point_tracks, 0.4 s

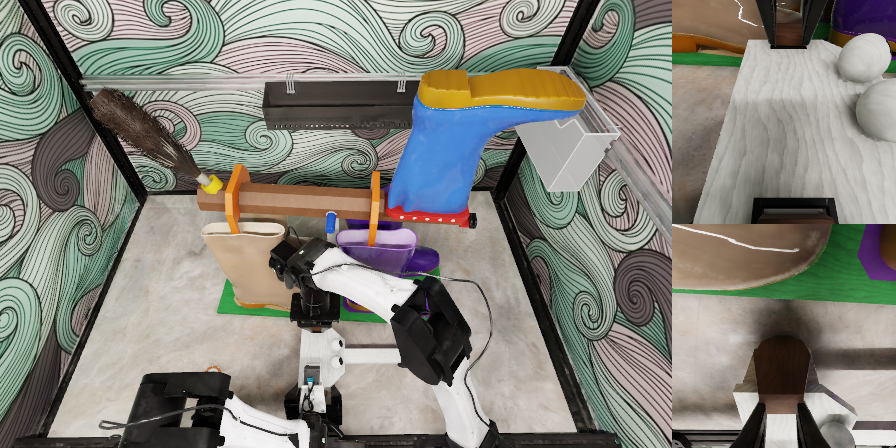R -42 231 853, 0 70 72, 100 1 -1, 22. L -44 350 827, 1 -35 94, 100 -1 -1, 67. Camera 888, -1 -64 -77
0: (314.9, 297.3, 0.767)
1: (307.6, 327.3, 0.854)
2: (326.3, 327.6, 0.853)
10: (311.7, 434.2, 0.714)
11: (335.8, 386.2, 0.826)
12: (295.5, 386.2, 0.827)

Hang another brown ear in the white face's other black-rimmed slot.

0: (314.8, 297.7, 0.770)
1: (305.1, 327.8, 0.856)
2: (329.1, 328.1, 0.855)
10: (311.8, 434.2, 0.714)
11: (326.3, 386.2, 0.826)
12: (305.1, 386.2, 0.827)
